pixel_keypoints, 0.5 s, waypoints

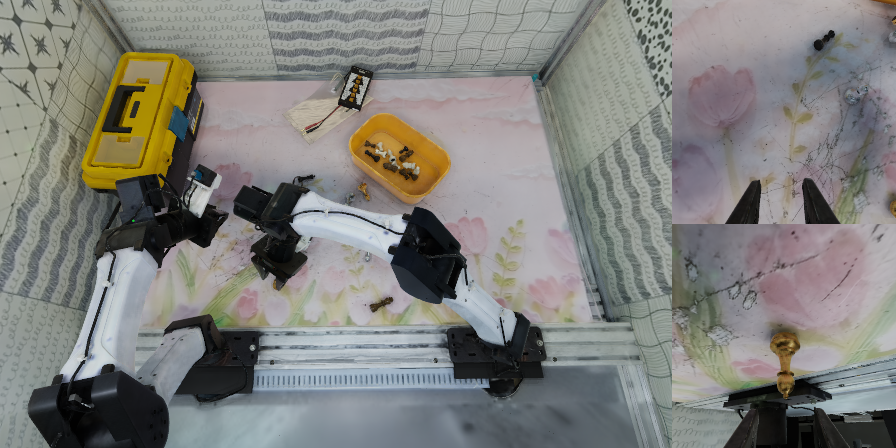R -136 120 782, -27 72 64, 82 52 -23, 35. L -254 -22 772, 33 -23 92, 87 45 -20, 27. Camera 838, -2 -36 -93

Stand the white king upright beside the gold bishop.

R468510484449564484475578489 L341504500392493499372476501
